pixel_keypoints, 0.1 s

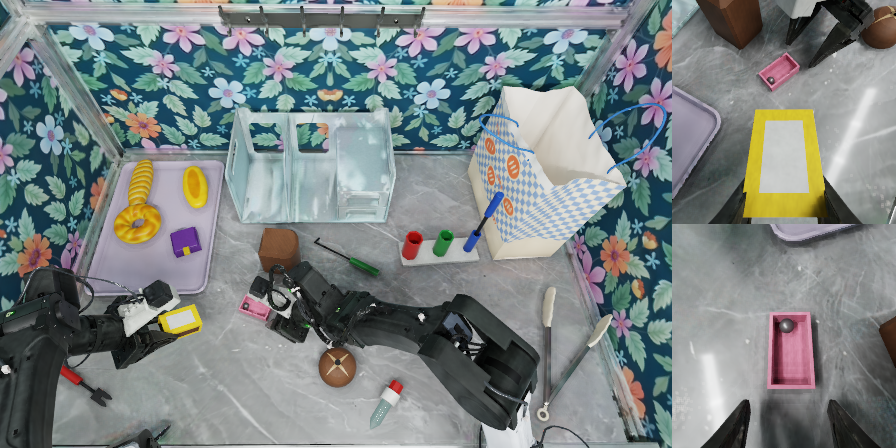R -124 188 850, -66 19 73, 33 -79 51, 58. L -301 184 718, 54 14 83, 51 73 -45, 43. Camera 853, 1 -53 -85

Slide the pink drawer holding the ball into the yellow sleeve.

R473630508430654507443607502 L262663500336673503327637497
